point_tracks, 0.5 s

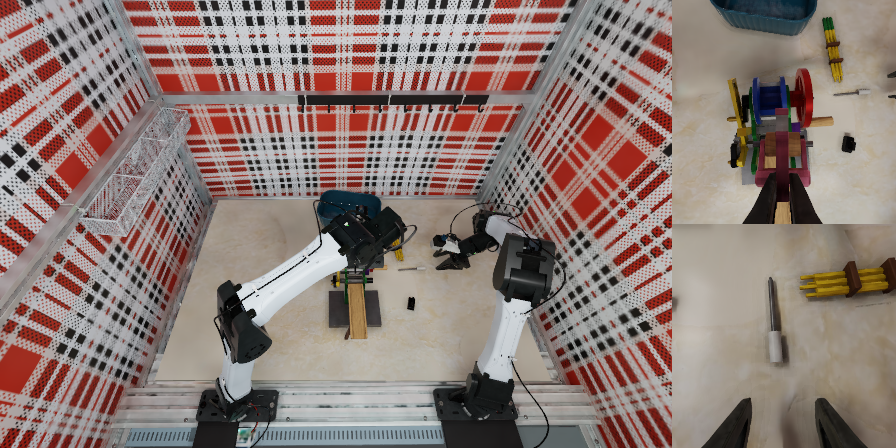R 349 126 998, -63 48 61, 1 -78 62, 44. L 65 83 760, 6 15 99, 100 0 -6, 8. Camera 895, 0 -64 -77
0: (470.5, 245.9, 0.925)
1: (440.3, 269.4, 0.978)
2: (436.4, 253.2, 1.018)
10: (362.4, 253.3, 0.642)
11: (366.4, 255.8, 0.759)
12: (355.5, 255.8, 0.761)

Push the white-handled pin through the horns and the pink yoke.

0: (468.6, 247.0, 0.927)
1: (437.8, 270.3, 0.975)
2: (433.7, 254.5, 1.016)
10: (361.2, 266.8, 0.673)
11: (360.8, 268.1, 0.791)
12: (353.4, 268.2, 0.791)
